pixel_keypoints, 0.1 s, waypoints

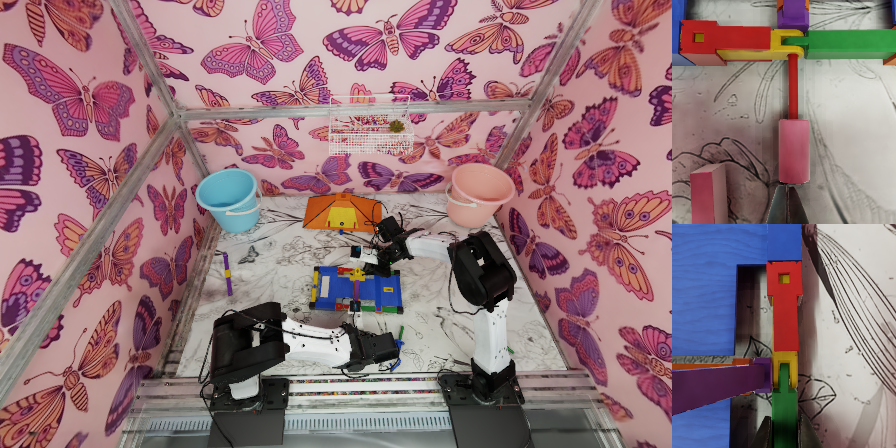R 105 163 963, -52 51 68, 6 -78 63, 14. L 53 336 820, 6 14 99, 100 3 -6, 0. Camera 872, -2 -63 -78

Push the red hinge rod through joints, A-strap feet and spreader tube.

R552548500530574504530565497 L519681515522664513515663513
